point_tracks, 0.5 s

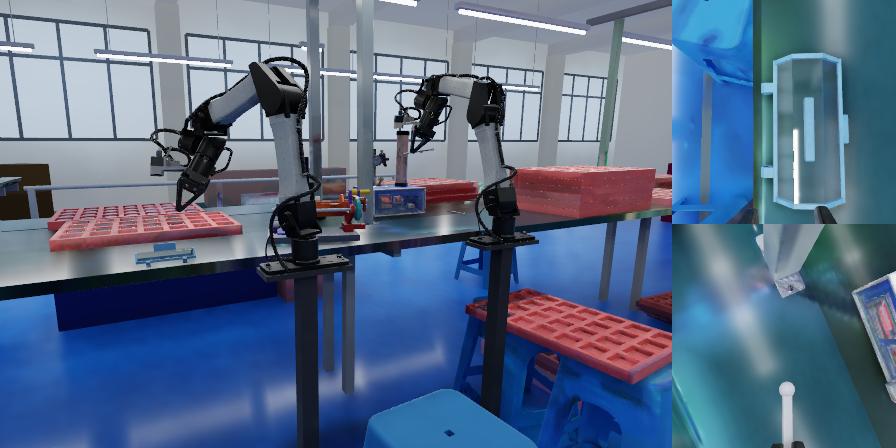R 277 -265 1512, -42 87 24, -3 -28 96, 4. L -395 -44 1069, -39 90 -20, -43 2 90, 25. Camera 288, 0 -98 -18
0: (429.2, 118.8, 1.483)
1: (414.0, 150.4, 1.500)
2: (412.6, 149.7, 1.523)
10: (202.0, 165.4, 1.093)
11: (179.6, 207.1, 1.089)
12: (181.3, 206.1, 1.049)

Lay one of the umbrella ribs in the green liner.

0: (419.9, 110.5, 1.430)
1: (403.0, 142.8, 1.452)
2: (402.0, 142.1, 1.472)
10: (201.9, 165.4, 1.093)
11: (179.6, 207.0, 1.089)
12: (181.3, 206.1, 1.049)
